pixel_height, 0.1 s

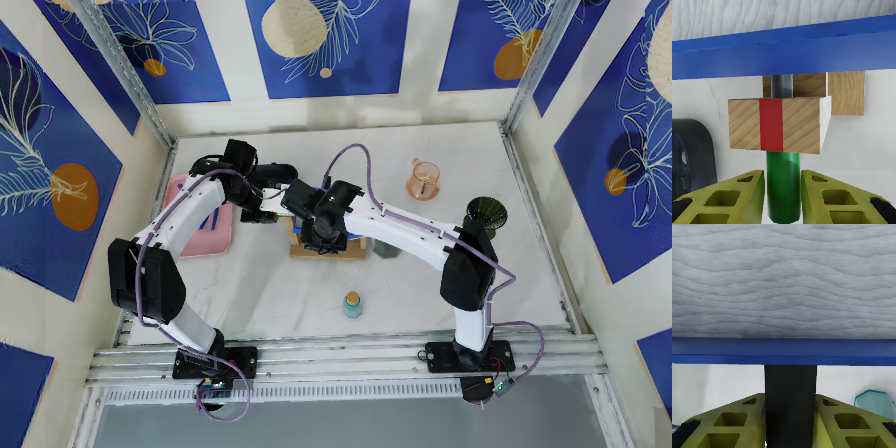R -79 773 408, -21 96 19, 97 22 -7, 20. L -196 779 510, 37 91 21, -10 26 -96, 17. Camera 935, -4 86 52, 100 5 0

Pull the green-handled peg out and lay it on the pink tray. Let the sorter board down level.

R320245164500500501488 L273213154499500494486
